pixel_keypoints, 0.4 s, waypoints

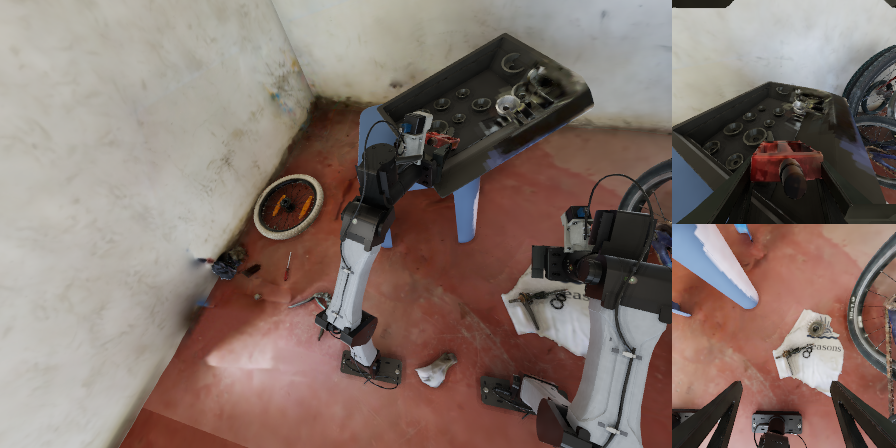R 495 80 590, 35 0 94, 94 1 -35, 92. L 211 -172 573, 69 -67 29, 69 46 -56, 61. Camera 998, -32 -49 -81

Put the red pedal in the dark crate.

R751566500 L566431508615391516585375509
